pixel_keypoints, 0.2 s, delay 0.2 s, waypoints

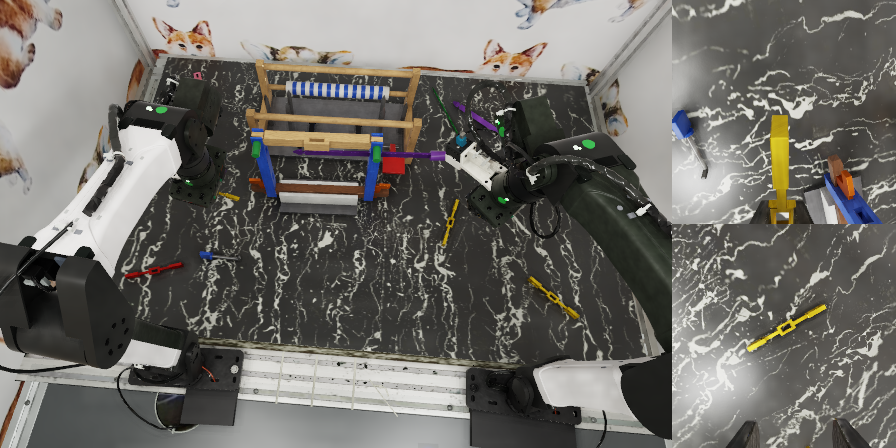R 256 -39 704, -7 13 99, 73 -67 14, 39. L -235 -64 742, -11 23 97, 26 -93 25, 13. Camera 801, 1 -40 -92

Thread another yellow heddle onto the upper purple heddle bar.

R684441523639485517665463516 L352490434364483442359498450
